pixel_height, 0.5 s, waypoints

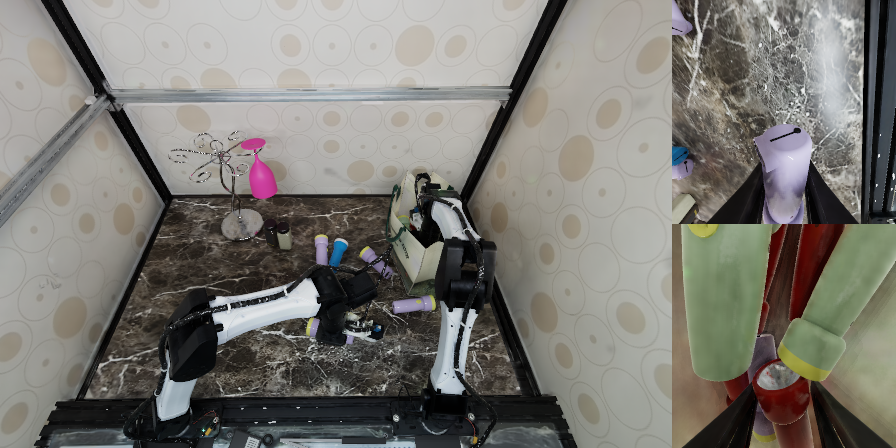R 287 807 562, 8 100 4, 97 -9 23, 54. L 10 785 294, 9 100 2, -24 4 -97, 37. Camera 878, 1 77 64, 100 -1 0

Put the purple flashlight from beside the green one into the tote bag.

R430233173521516505499 L340315133495472471484
